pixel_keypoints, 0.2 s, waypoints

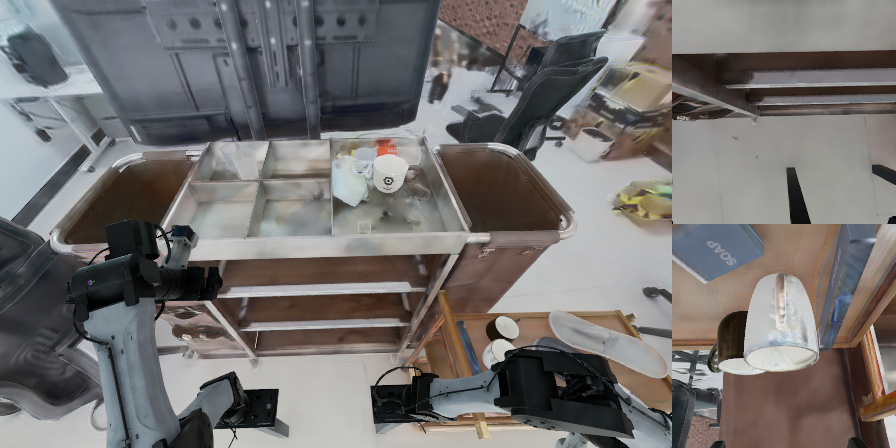R 505 408 650, -2 7 100, -100 3 -2, 55. L -310 134 599, 1 22 98, 100 -1 -1, 94. Camera 958, -2 -66 -75

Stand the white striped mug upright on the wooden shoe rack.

R755799492723748493690750494 L329588500389588500337589500
